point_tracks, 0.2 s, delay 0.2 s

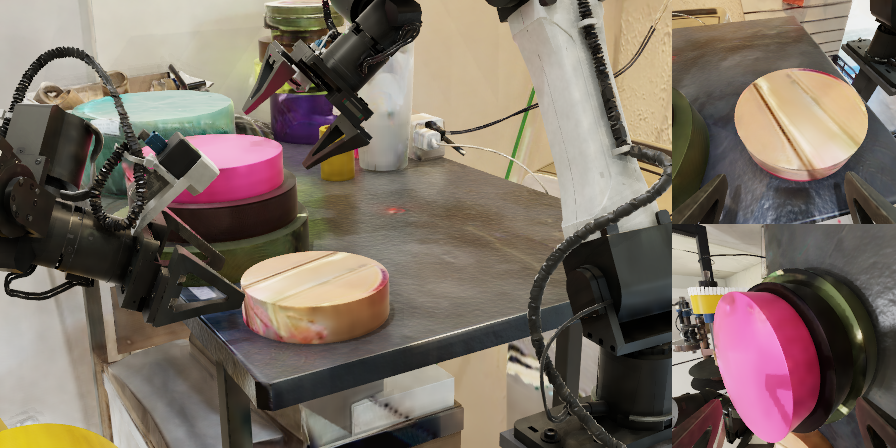R -60 -103 1028, -70 70 12, 66 57 49, 94. L -105 49 834, 88 27 39, 30 32 -90, 86. Camera 350, -3 -95 -32
0: (358.0, 54.9, 1.013)
1: (246.7, 99.8, 1.000)
2: (316.4, 163.2, 1.056)
10: (90.1, 243.8, 0.788)
11: (231.5, 300.9, 0.787)
12: (210.3, 257.1, 0.882)

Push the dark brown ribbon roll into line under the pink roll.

0: (360.0, 59.6, 1.020)
1: (248.5, 101.8, 1.006)
2: (316.6, 166.7, 1.061)
10: (98.3, 268.2, 0.791)
11: (237.1, 328.5, 0.784)
12: (218.6, 287.3, 0.881)
